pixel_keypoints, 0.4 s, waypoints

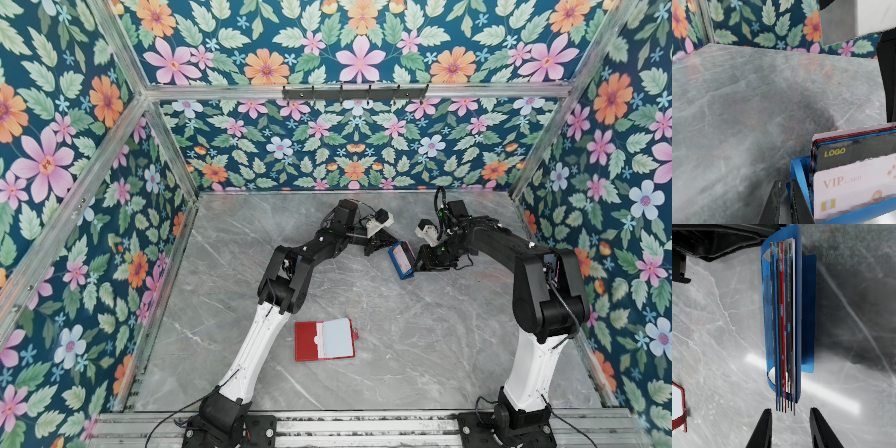R 240 125 974, -44 47 76, 88 5 47, 27. L 177 54 1063, 97 15 19, 2 73 -68, 9. Camera 907, -1 -62 -78

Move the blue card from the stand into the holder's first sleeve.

R612539500579565503589565497 L520517501557533498556520504
